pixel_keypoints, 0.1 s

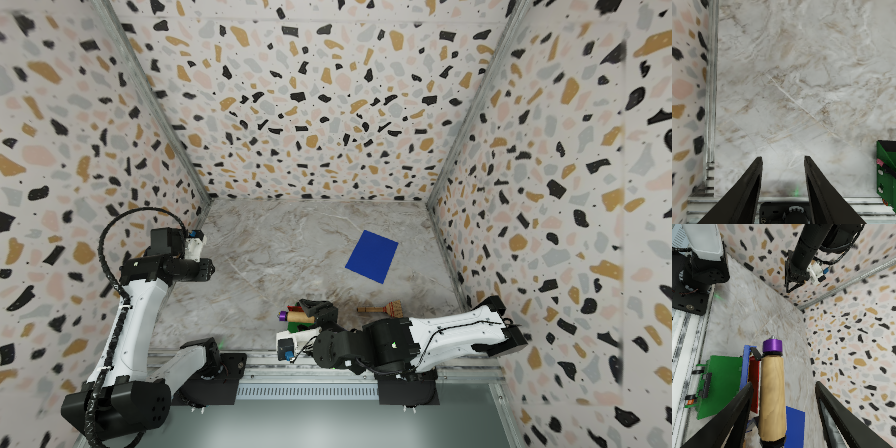R -83 225 576, -71 -18 68, 9 -98 -16, 64. L -411 145 740, -3 19 98, 100 1 3, 43. Camera 872, 4 -64 -76

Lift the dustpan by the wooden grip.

R499675516465665516467615517 L347568500383568500360568500
